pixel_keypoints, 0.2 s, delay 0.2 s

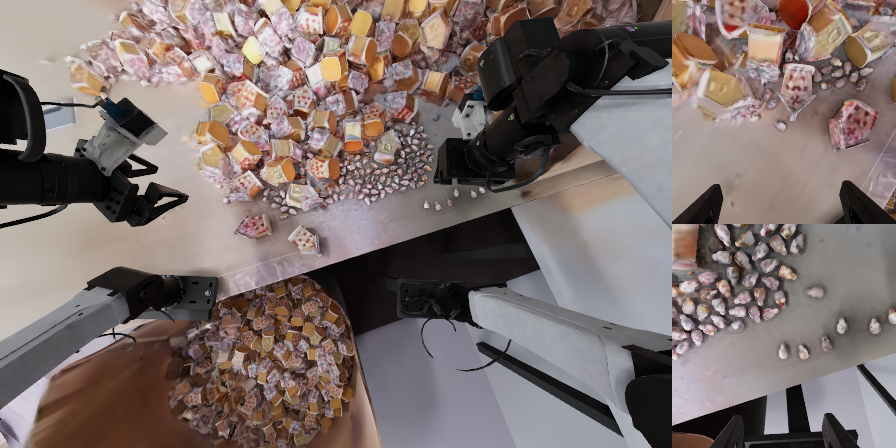R 222 -87 419, 3 16 99, 100 4 -3, 51. L -292 -69 371, 27 -14 95, 75 65 -12, 78. Camera 528, 1 -19 -98

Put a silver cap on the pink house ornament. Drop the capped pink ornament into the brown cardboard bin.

R627411750588458671607458676 L319485725397521647383457653
